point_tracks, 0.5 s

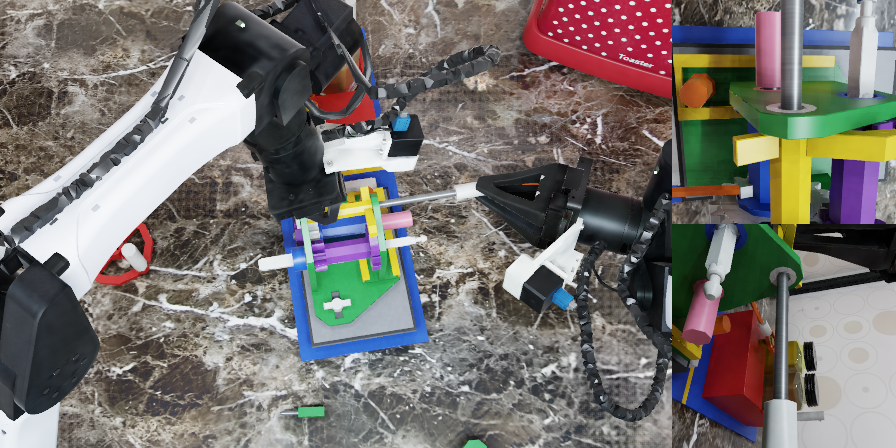R 158 -34 787, -93 -26 25, -6 -57 -82, 14. L -11 -16 774, 28 49 82, 16 83 -54, 13. Camera 853, -1 -36 -93
0: (610.4, 221.9, 0.757)
1: (488.7, 200.8, 0.801)
2: (492.2, 180.8, 0.773)
10: (284.3, 138.6, 0.675)
11: (327.2, 221.6, 0.765)
12: (322.3, 194.7, 0.783)

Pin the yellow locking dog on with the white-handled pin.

0: (603.7, 222.8, 0.759)
1: (483.1, 198.8, 0.797)
2: (485.0, 186.8, 0.781)
10: (286.2, 139.4, 0.675)
11: (327.8, 216.5, 0.769)
12: (324.9, 200.2, 0.780)
